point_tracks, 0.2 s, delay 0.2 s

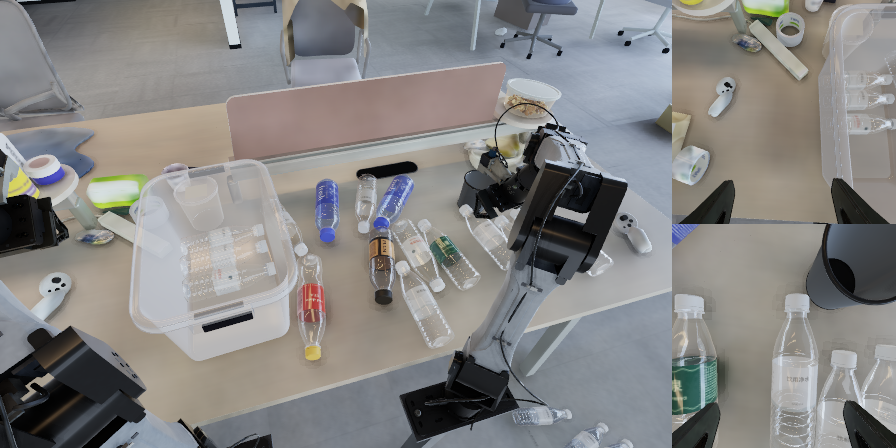R 386 -39 832, -12 38 92, 92 -30 25, 89. L -439 21 494, -17 18 97, 95 -24 21, 70. Camera 719, 0 -67 -74
0: (523.8, 184.7, 0.722)
1: (474.8, 214.9, 0.819)
2: (510.6, 201.9, 0.846)
10: (-39.0, 223.0, 0.378)
11: (69.3, 230.7, 0.504)
12: (-0.4, 246.0, 0.485)

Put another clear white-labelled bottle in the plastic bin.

0: (523.5, 189.8, 0.741)
1: (475.2, 219.3, 0.836)
2: (510.8, 208.1, 0.864)
10: (-39.0, 223.1, 0.378)
11: (69.5, 230.7, 0.504)
12: (-0.6, 246.0, 0.485)
